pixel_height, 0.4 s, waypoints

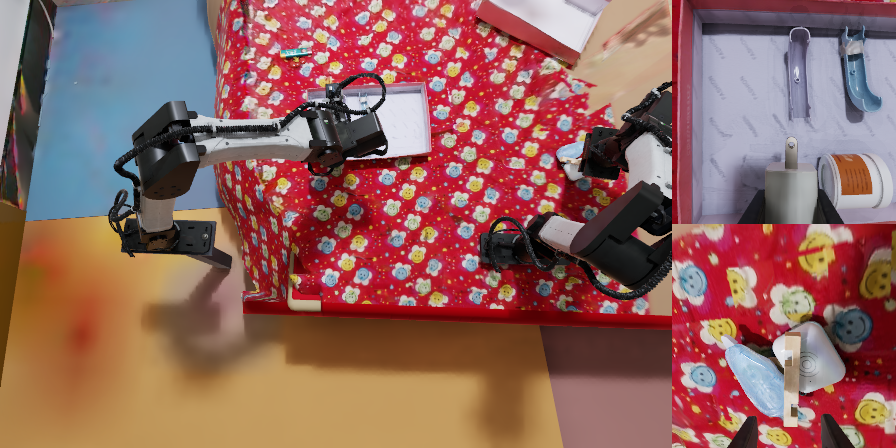R 561 848 344, 16 95 26, -18 28 -94, 37. L 2 827 390, 7 83 56, 99 -10 3, 25. Camera 917, -1 98 22, 100 1 0

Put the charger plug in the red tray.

R579160053493503507501 L341143067499502506475
